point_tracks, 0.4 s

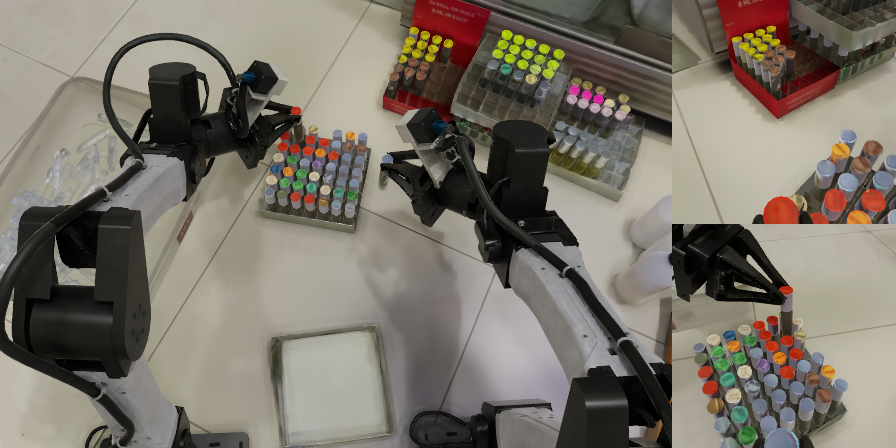R 76 -80 766, -73 -37 58, 62 -72 32, 13. L -69 -158 841, 79 -31 53, 52 80 -31, 14. Camera 845, 0 -39 -92
0: (470.3, 194.5, 0.697)
1: (385.2, 172.8, 0.761)
2: (399.9, 155.7, 0.772)
10: (215.2, 134.3, 0.778)
11: (294.9, 124.5, 0.836)
12: (283.6, 107.6, 0.847)

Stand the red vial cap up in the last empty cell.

0: (470.3, 194.6, 0.697)
1: (386.3, 171.6, 0.762)
2: (398.7, 157.1, 0.771)
10: (216.3, 143.8, 0.789)
11: (294.1, 133.2, 0.848)
12: (284.9, 119.5, 0.857)
